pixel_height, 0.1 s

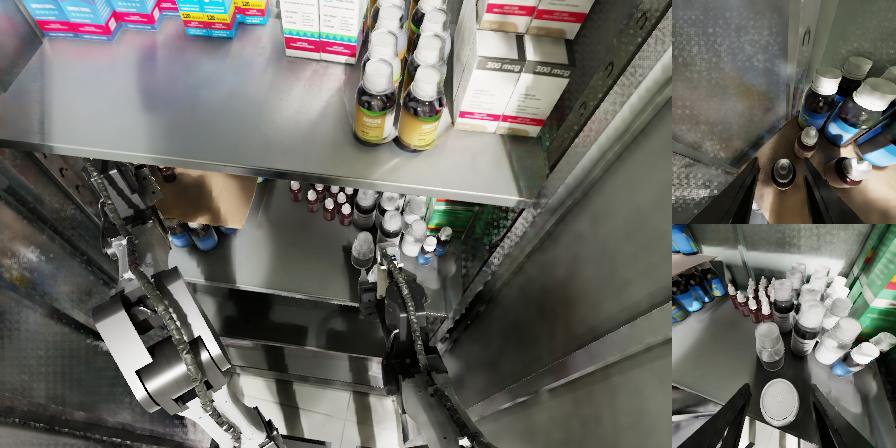R 85 751 327, -13 47 88, 99 0 15, 61. L -408 671 490, -48 44 76, 85 0 53, 45. Camera 843, 0 87 50, 100 0 0

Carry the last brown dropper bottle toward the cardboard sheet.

R381273092500500500501 L124176175500501500501
